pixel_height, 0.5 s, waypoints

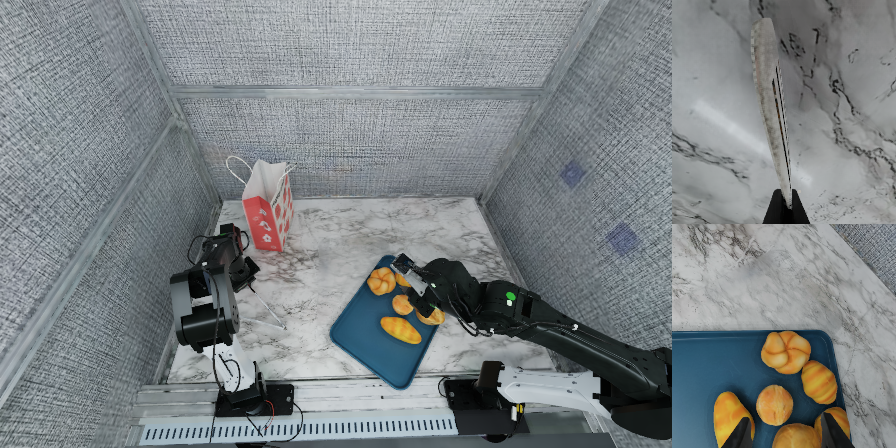R 188 627 332, -36 69 63, 65 -31 70, 39. L -278 830 428, 2 100 5, 71 -5 71, 5. Camera 881, 1 77 64, 100 -1 0

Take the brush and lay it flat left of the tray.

R409282254500500500501 L248293023492503502495
